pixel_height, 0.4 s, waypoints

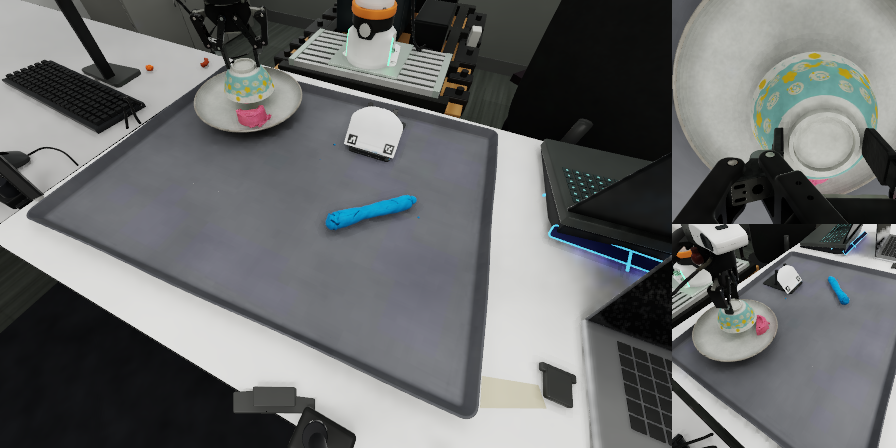R -198 290 618, 1 100 5, 99 -2 11, 61. Camera 416, 2 83 56, 100 -2 0

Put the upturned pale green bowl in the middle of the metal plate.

R246070105501501503484
